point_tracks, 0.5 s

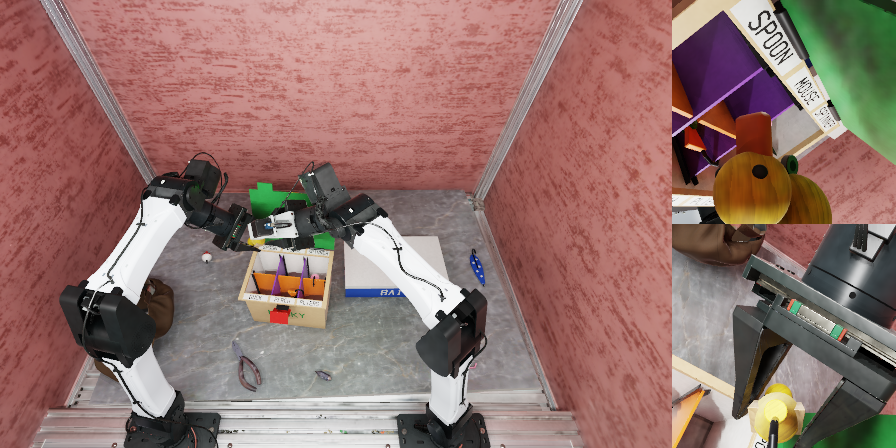R -143 19 726, -82 21 53, -21 -98 6, 34. L -183 38 796, 67 40 63, 43 -90 11, 38. Camera 892, 1 -63 -77
0: (313.9, 220.9, 0.663)
1: (272.7, 245.0, 0.724)
2: (267.8, 220.7, 0.728)
10: (214.1, 219.4, 0.721)
11: (264.8, 229.0, 0.800)
12: (253.7, 251.0, 0.793)

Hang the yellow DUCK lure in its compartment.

0: (312.5, 221.5, 0.664)
1: (272.1, 245.2, 0.727)
2: (267.5, 220.9, 0.731)
10: (214.1, 219.4, 0.721)
11: (264.3, 230.0, 0.799)
12: (254.2, 250.1, 0.793)
